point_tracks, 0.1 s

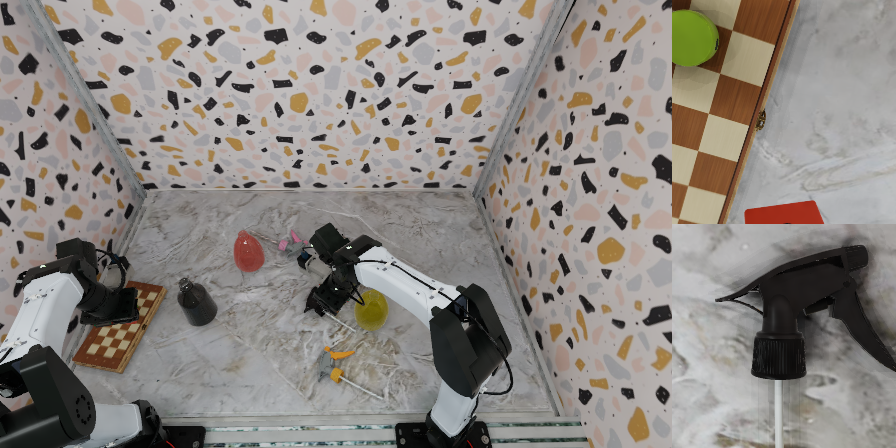R -11 181 858, -22 51 83, 59 -61 53, 53. L -470 211 808, 1 49 87, 99 -13 6, 23. Camera 874, 1 -65 -76
0: (343.0, 280.0, 0.758)
1: (322.3, 309.8, 0.838)
2: (340.2, 288.0, 0.877)
10: (98.6, 300.4, 0.703)
11: (139.5, 315.1, 0.809)
12: (120.2, 317.9, 0.806)

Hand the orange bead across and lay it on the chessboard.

0: (343.5, 281.5, 0.757)
1: (323.6, 311.8, 0.837)
2: (341.1, 290.2, 0.875)
10: (84.6, 298.0, 0.741)
11: (115.4, 323.6, 0.832)
12: (102.7, 322.7, 0.831)
